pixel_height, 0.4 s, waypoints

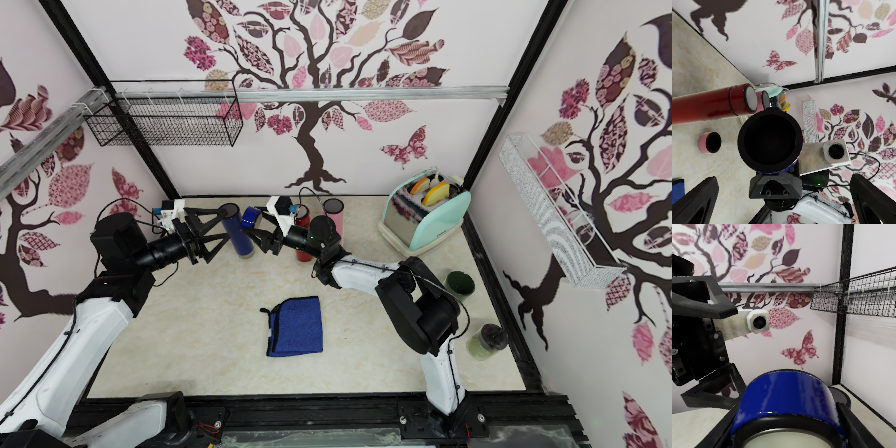R -203 507 434, -94 -24 26, 27 2 96, 63. L -258 483 396, 75 15 65, 25 -97 -7, 90. Camera 798, 0 77 64, 100 0 0

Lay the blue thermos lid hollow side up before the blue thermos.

R253221290500500500459 L252223284497499504501
